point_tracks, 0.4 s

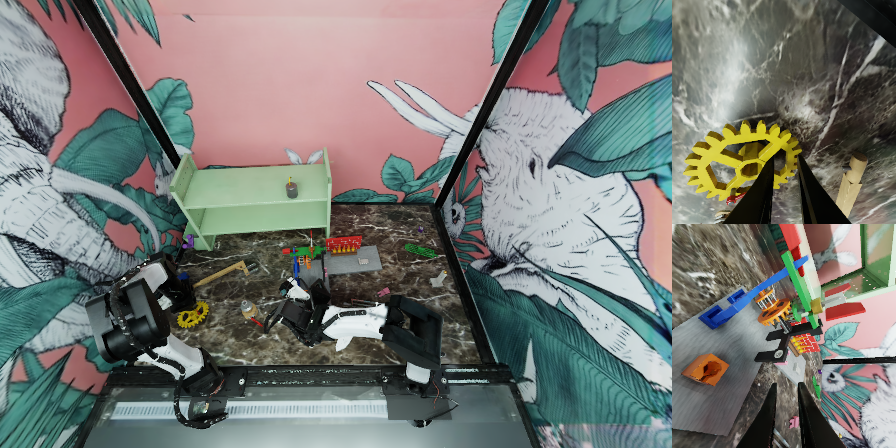R -59 201 830, 7 -47 88, 48 -76 -44, 19. L -506 284 871, -2 64 77, -47 -69 55, 22. Camera 891, 2 -63 -77
0: (312.7, 312.4, 0.725)
1: (315.7, 288.1, 0.839)
2: (320.8, 280.5, 0.822)
10: (175.3, 290.3, 0.778)
11: (190.7, 299.9, 0.883)
12: (192.5, 310.3, 0.860)

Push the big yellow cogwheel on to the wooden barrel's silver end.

0: (312.7, 312.4, 0.724)
1: (315.6, 288.1, 0.839)
2: (320.8, 280.5, 0.822)
10: (175.9, 290.2, 0.785)
11: (190.8, 299.9, 0.889)
12: (192.6, 310.4, 0.865)
